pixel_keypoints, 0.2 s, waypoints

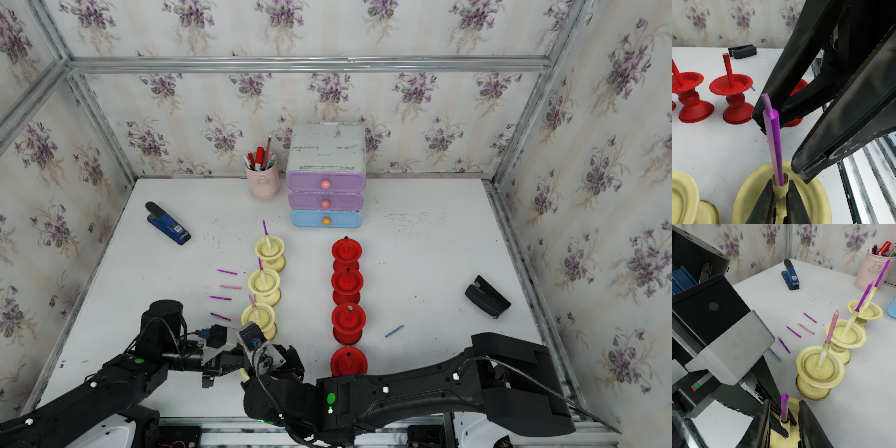R -153 234 707, -60 -30 74, 77 -48 42, 21. L -165 267 759, 96 14 24, 5 76 -65, 9. Camera 861, 1 -63 -77

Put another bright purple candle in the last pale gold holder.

R457761480412710482434686485 L354694497416718488418681506
